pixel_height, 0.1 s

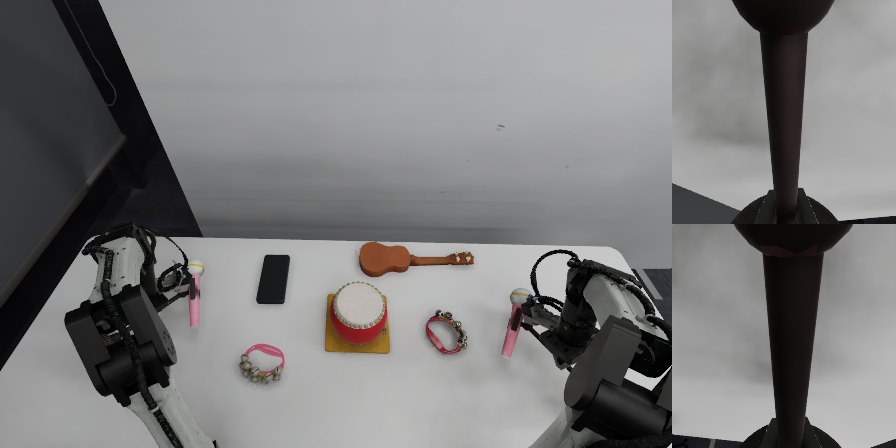R 485 754 282, 14 96 -25, 91 -2 40, 11. L -445 739 380, -25 95 -16, 76 9 -64, 11. Camera 840, 0 74 67, 100 0 0

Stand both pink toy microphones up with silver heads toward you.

R559349118523518492489 L149311135524483504489
